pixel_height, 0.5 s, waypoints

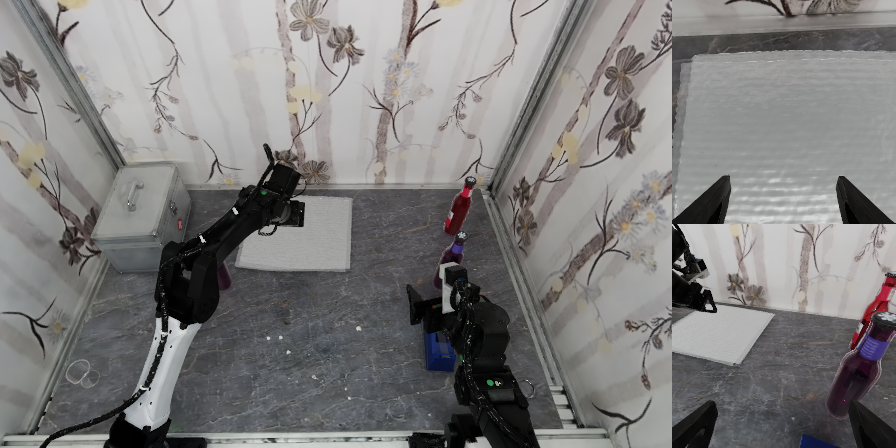R 207 699 403, -25 25 93, 97 0 26, 94. L -137 815 690, 2 83 56, 100 0 -4, 77. Camera 891, 1 78 63, 100 -1 0

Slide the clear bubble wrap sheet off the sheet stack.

L286221057497500500501
